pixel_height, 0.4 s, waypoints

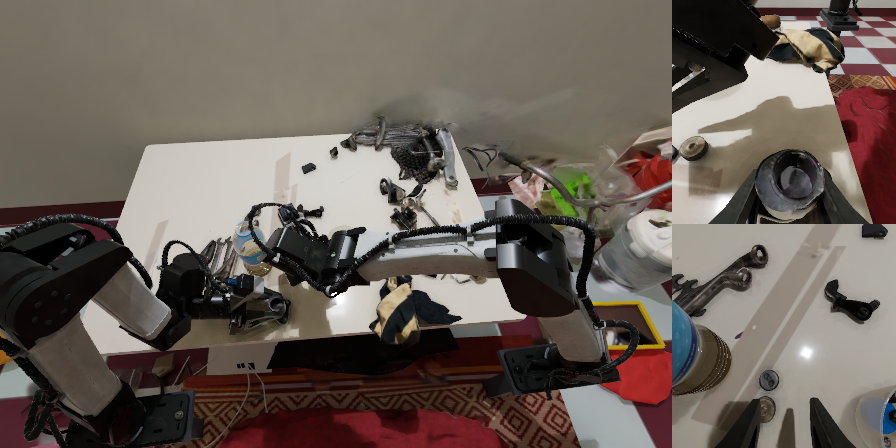R -79 628 347, -32 72 61, 87 -3 49, 34. L -124 664 241, 94 32 10, 11 -1 -99, 39. Camera 691, 0 83 56, 100 0 0

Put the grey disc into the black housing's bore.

R295253052505507506501 L274311027501504498495
